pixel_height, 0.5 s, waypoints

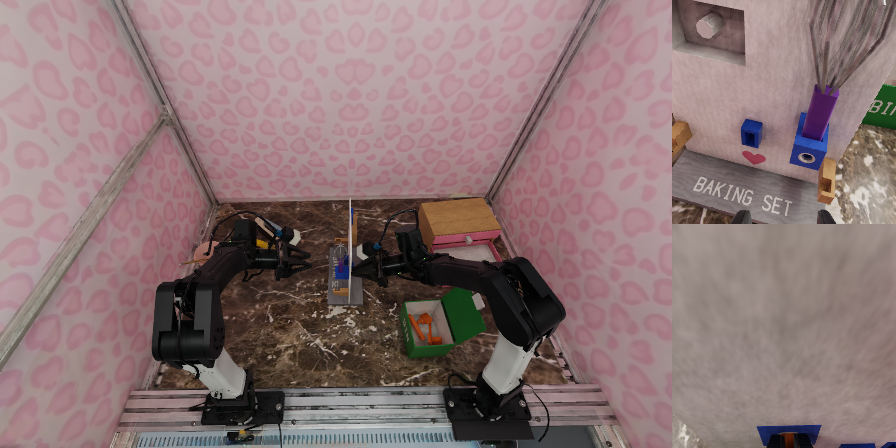R 44 741 431, -93 37 3, 4 2 100, 7. L -95 696 443, 94 31 15, 20 -12 -97, 34. Camera 873, -1 77 64, 100 2 0

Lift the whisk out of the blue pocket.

R355272132500501500493 L318261183511518490501
